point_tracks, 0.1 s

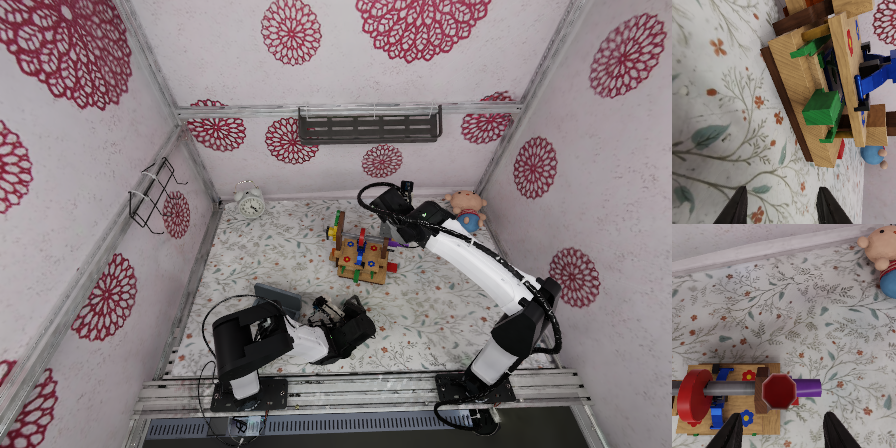R 179 0 785, 16 -8 98, 98 16 -15, 45. L 53 251 876, 22 -36 91, 44 -79 -42, 41. Camera 891, -1 -64 -77
0: (402.2, 227.9, 0.667)
1: (387.6, 222.2, 0.790)
2: (410.9, 225.9, 0.780)
10: (345.4, 330.4, 0.767)
11: (357.2, 296.9, 0.863)
12: (348.2, 309.9, 0.889)

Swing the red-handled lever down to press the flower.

0: (402.2, 227.9, 0.667)
1: (387.8, 222.3, 0.790)
2: (410.7, 225.9, 0.780)
10: (344.6, 332.3, 0.766)
11: (354.8, 296.7, 0.859)
12: (347.9, 310.2, 0.887)
